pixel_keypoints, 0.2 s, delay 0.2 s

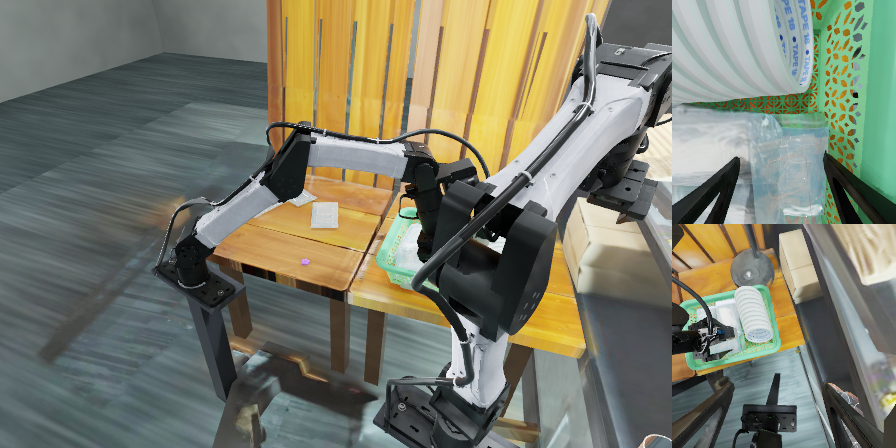R 371 -27 606, 30 47 83, 80 34 -49, 92. L 240 80 890, 33 83 44, -37 55 -75, 83. Camera 641, 0 -82 -58

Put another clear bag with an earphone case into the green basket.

R765400500 L585445480596539474603497484
